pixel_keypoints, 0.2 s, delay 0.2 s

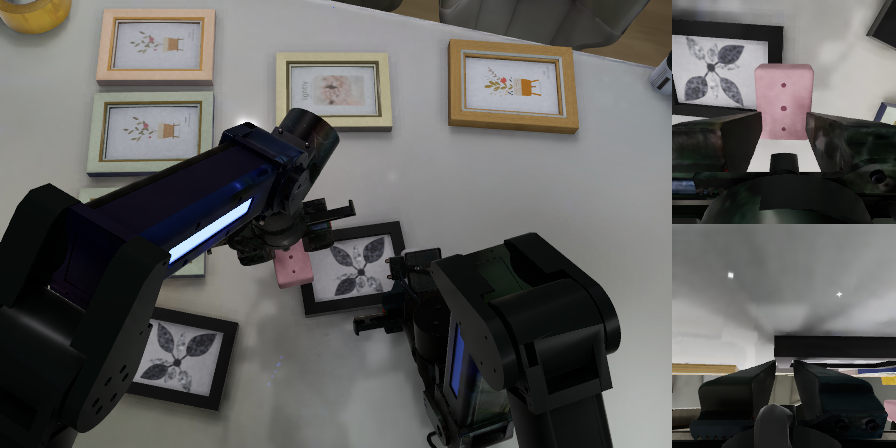R 94 70 858, -16 -56 82, -98 15 -9, 16. L -59 31 802, 4 34 94, -97 22 -4, 35. Camera 846, 4 -35 -94

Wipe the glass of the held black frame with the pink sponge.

R634631513614538509600541511 L430465492427525494462517491
